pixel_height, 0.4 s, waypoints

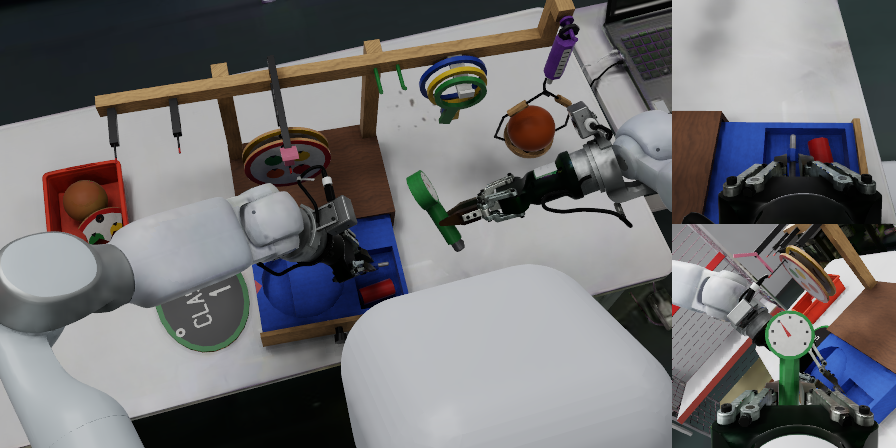R 159 1078 533, -91 37 -19, 14 69 71, 22. L 57 1247 532, 50 85 15, 23 3 -97, 13. Camera 1314, 0 90 44, 100 0 0

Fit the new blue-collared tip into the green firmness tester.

R447219235500500500478 L375269110531537508487
